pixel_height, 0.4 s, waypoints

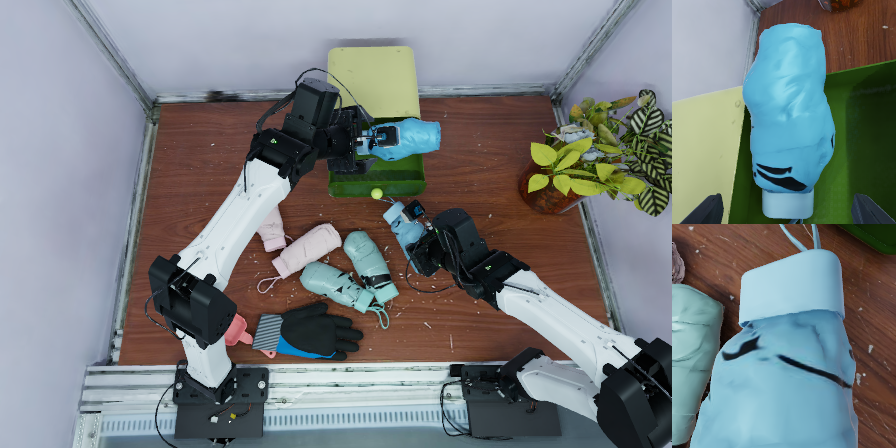R 162 829 271, -34 80 49, 80 -3 60, 45. L 52 660 422, 67 61 43, 7 52 -85, 68. Camera 927, -2 93 35, 100 2 0

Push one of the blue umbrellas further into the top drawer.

R456237158497453482473 L369142263499500501501
